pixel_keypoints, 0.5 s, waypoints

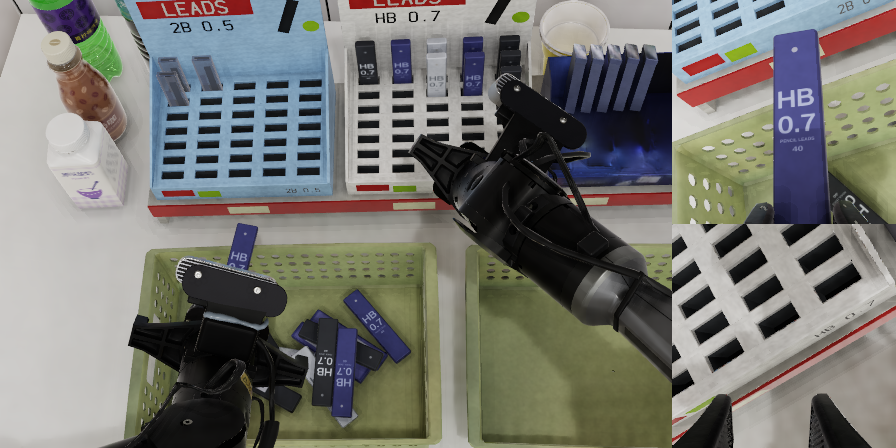R 131 -39 837, 4 -13 99, 83 55 4, 25. L -97 78 798, -4 -35 94, 95 26 14, 19. Camera 879, -10 -45 -89

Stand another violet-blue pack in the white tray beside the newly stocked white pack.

R643476439576476444608525446 L386755481435636473405605472
